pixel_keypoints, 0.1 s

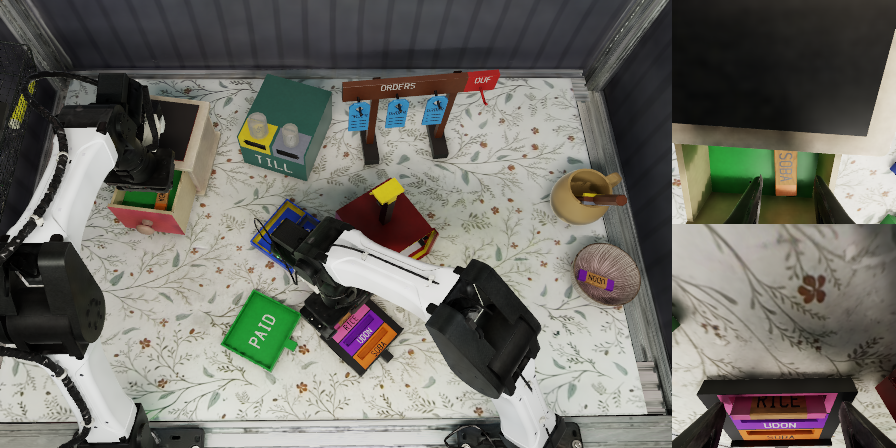R 17 155 911, 13 51 85, 70 -66 28, 78. L -316 -73 918, 0 23 97, 100 5 -1, 34. Camera 928, 1 -40 -92

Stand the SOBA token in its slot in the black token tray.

R502584471489657474528598476 L300413519341450516308448516
